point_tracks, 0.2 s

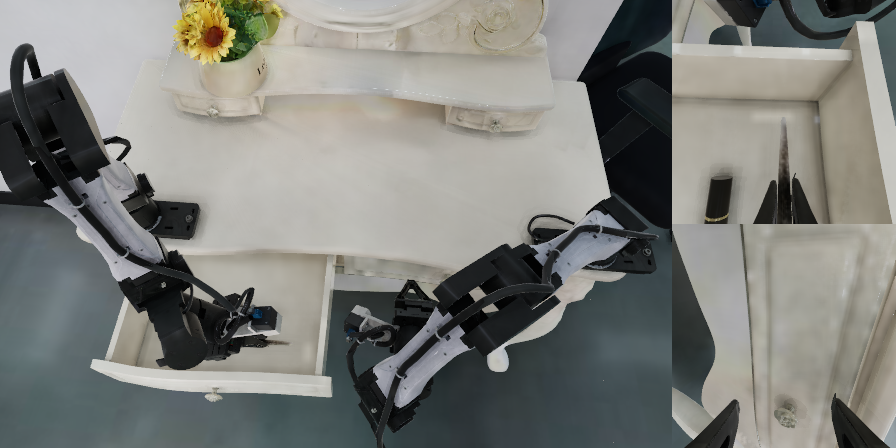R 137 139 866, 10 -61 79, 1 -79 -61, 64. L -131 200 805, 65 43 62, -7 86 -51, 9. Camera 908, -1 -48 -88
0: (411.6, 352.3, 0.772)
1: (407.4, 314.1, 0.892)
2: (412.1, 282.8, 0.841)
10: (201.6, 319.0, 0.730)
11: (258.4, 348.4, 0.798)
12: (261.0, 331.8, 0.813)

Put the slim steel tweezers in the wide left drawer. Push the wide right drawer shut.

0: (411.6, 352.3, 0.771)
1: (407.3, 314.2, 0.892)
2: (412.1, 282.7, 0.840)
10: (204.2, 319.9, 0.775)
11: (256.2, 343.5, 0.850)
12: (258.0, 332.7, 0.860)
